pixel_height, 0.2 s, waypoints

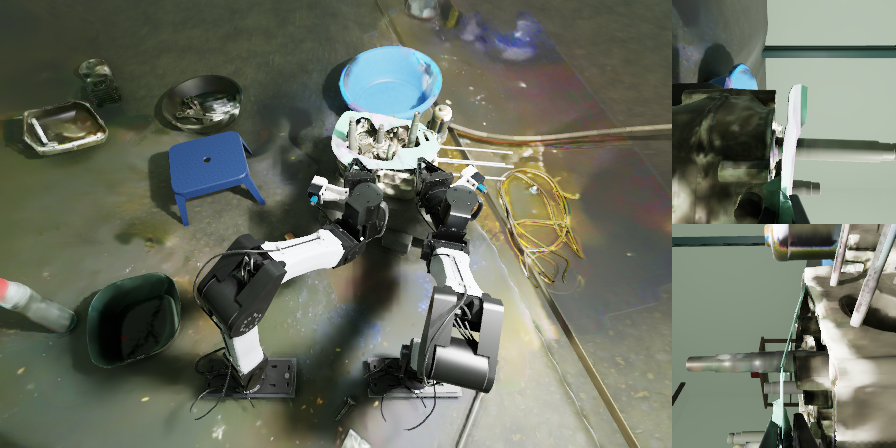R 183 627 555, -21 -2 98, -1 100 2, 10. L 32 637 564, -7 3 100, 1 -100 3, 9. Camera 915, -2 85 53, 100 2 0

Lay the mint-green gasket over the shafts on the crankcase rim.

R422165283490501500495 L356165277490501500494
